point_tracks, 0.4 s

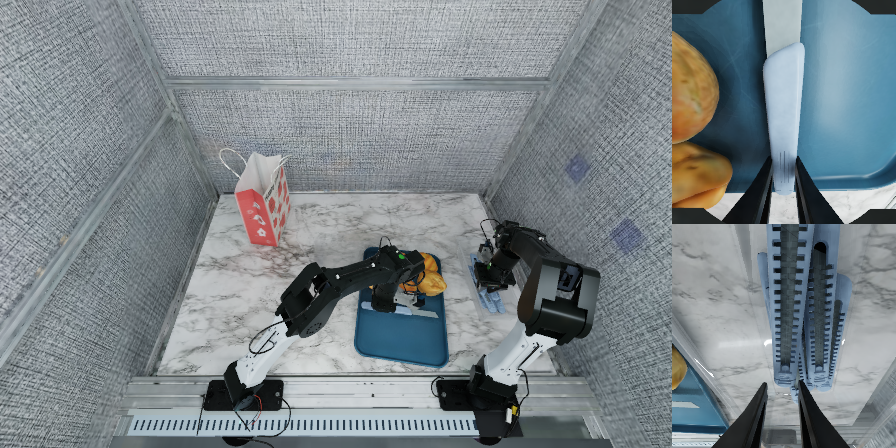R 462 201 900, -2 69 73, 99 10 -7, 31. L 137 253 889, -3 65 76, -15 75 -64, 23. Camera 876, 0 -63 -77
0: (500.3, 266.1, 0.813)
1: (475.5, 287.5, 0.902)
2: (492.2, 289.4, 0.898)
10: (387.1, 287.2, 0.797)
11: (380.2, 312.6, 0.875)
12: (380.8, 299.5, 0.903)

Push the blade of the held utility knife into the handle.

0: (498.8, 248.0, 0.737)
1: (464.0, 261.0, 0.842)
2: (479.8, 262.2, 0.848)
10: (384.7, 266.8, 0.728)
11: (394.0, 292.1, 0.806)
12: (391.4, 286.2, 0.820)
